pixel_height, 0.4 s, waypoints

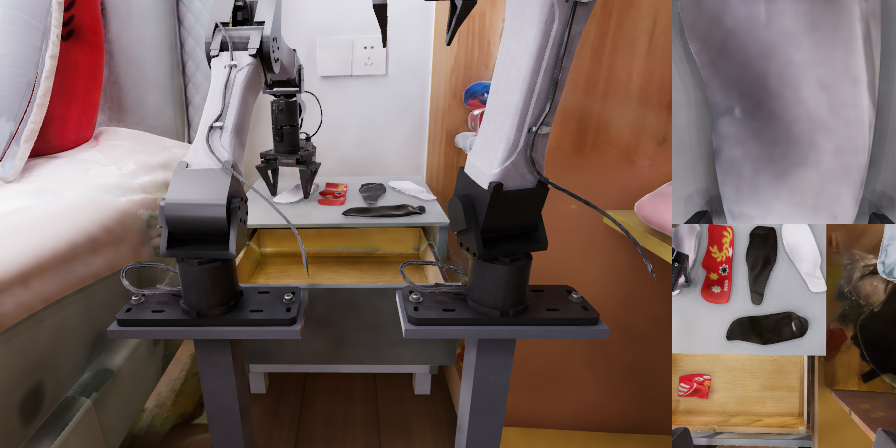R 122 -40 682, 1 88 47, 100 0 -2, 92. L -108 253 880, 0 100 -2, 93 -1 -38, 77. Camera 594, -1 35 94, 100 3 0

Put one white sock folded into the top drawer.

R417036635 L290196332500501500501
